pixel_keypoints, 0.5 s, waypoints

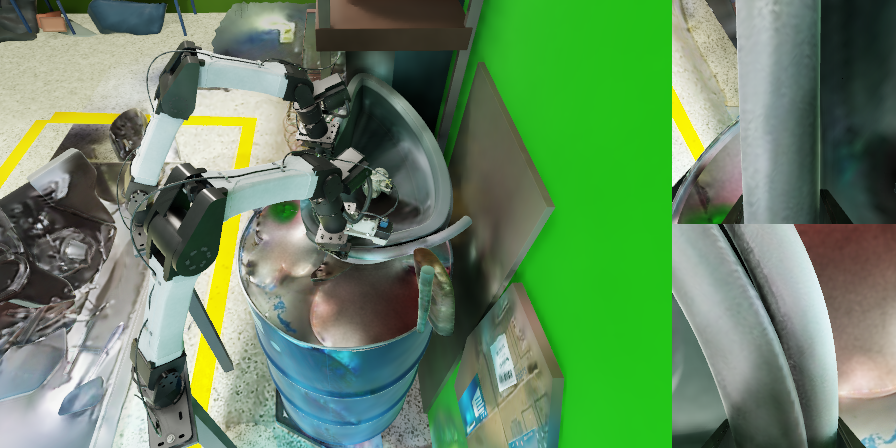R 22 47 890, 25 58 78, -24 81 -53, 54. L -29 -199 1099, 22 43 88, 93 18 -32, 37. Camera 858, 0 -64 -77

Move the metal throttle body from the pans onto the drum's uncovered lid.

R489461445511482464498548437 L472332466504383459466374478
